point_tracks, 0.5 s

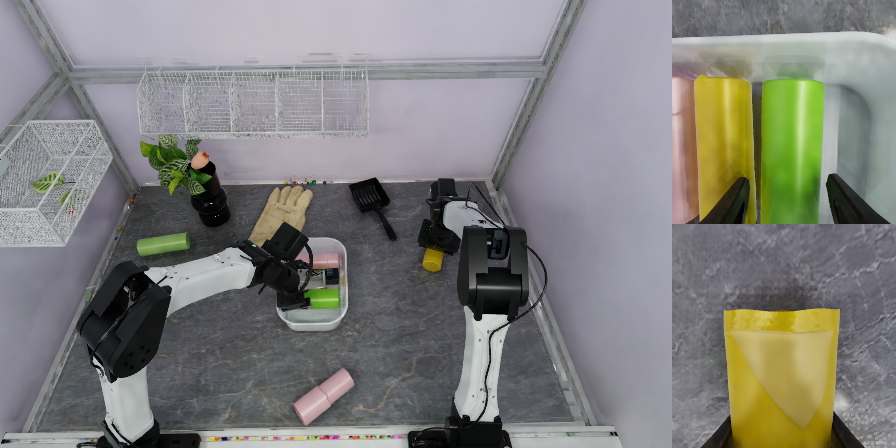R 274 62 1047, 11 38 92, 93 28 -23, 42. L -68 168 915, 39 43 81, 7 87 -50, 56. Camera 871, -1 -63 -77
0: (442.2, 230.6, 0.937)
1: (424.8, 243.3, 1.054)
2: (447.1, 249.8, 1.040)
10: (282.0, 278.4, 0.817)
11: (308.1, 309.8, 0.896)
12: (307.0, 279.3, 0.934)

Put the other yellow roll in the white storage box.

0: (447.3, 216.6, 0.893)
1: (436.6, 234.2, 1.005)
2: (444.3, 236.3, 1.000)
10: (248.7, 265.3, 0.750)
11: (278.3, 299.8, 0.832)
12: (278.2, 266.9, 0.869)
